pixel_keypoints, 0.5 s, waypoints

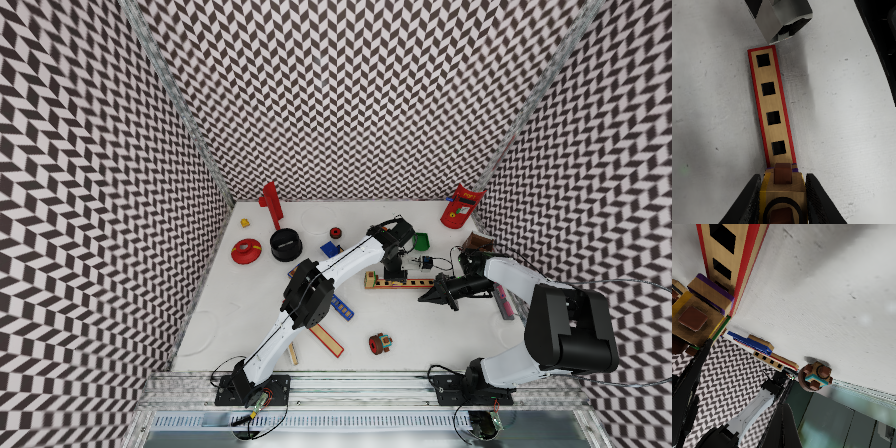R 270 236 721, -79 43 43, 44 89 -8, 0. L 228 178 783, 49 61 63, -16 77 -62, 32. Camera 797, -1 -63 -78

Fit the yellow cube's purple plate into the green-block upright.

R624594500 L552558531561590540561583515
